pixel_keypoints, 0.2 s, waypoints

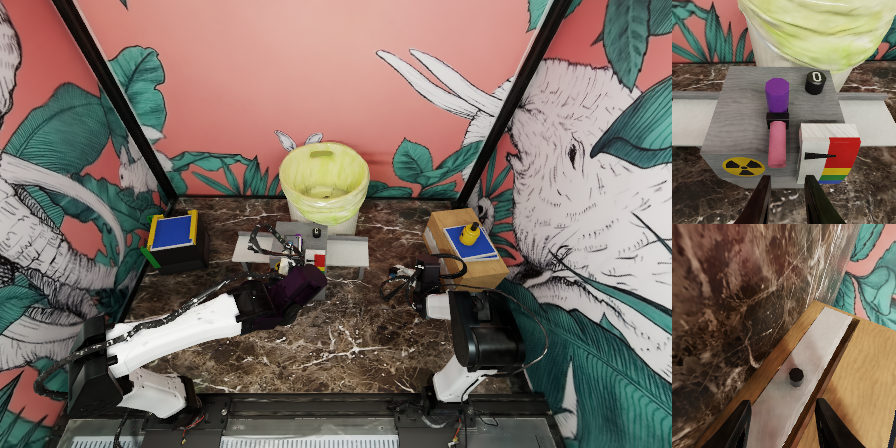R 301 143 985, 36 -25 90, -1 -96 -27, 47. L -97 106 766, 3 -35 94, 100 4 -2, 26. Camera 904, 3 -63 -77

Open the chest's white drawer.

R590582517595570511595546514 L453601498469562499454561498
